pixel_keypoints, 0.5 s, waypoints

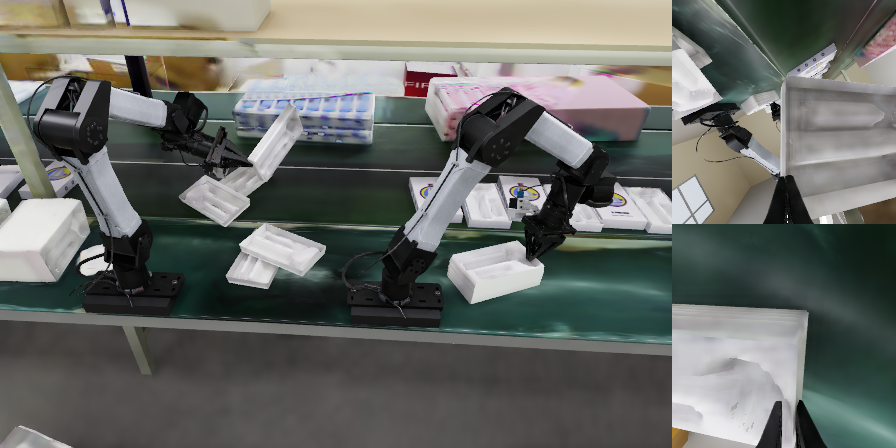R 442 71 1037, -20 83 52, 92 -2 39, 11. L -209 -145 1100, 92 34 20, 24 -89 38, 2. Camera 710, 0 -81 -59

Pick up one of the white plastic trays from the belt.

R719480500691547501699546499 L364380498414402493413409495
